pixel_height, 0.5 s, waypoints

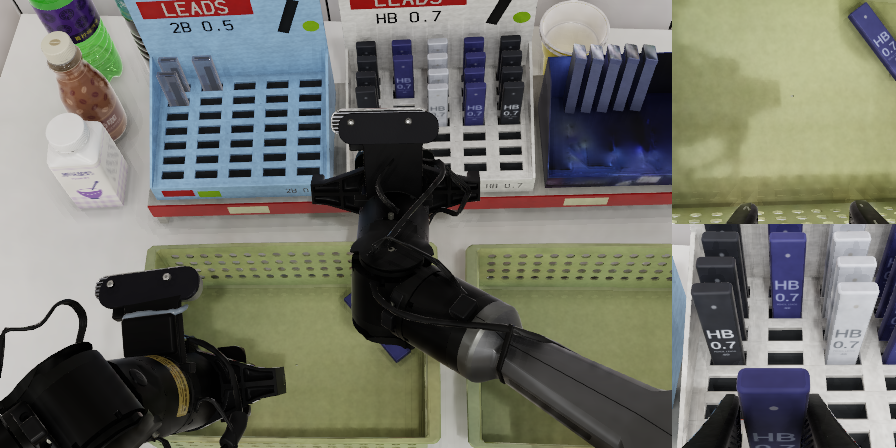R -16 719 439, 2 53 85, 100 1 -3, 19. L -162 709 219, 19 92 35, 98 -20 0, 30. Camera 879, -9 89 45, 99 10 0

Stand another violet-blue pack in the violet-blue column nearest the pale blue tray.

R402132159501500498488 L228363184510503500499
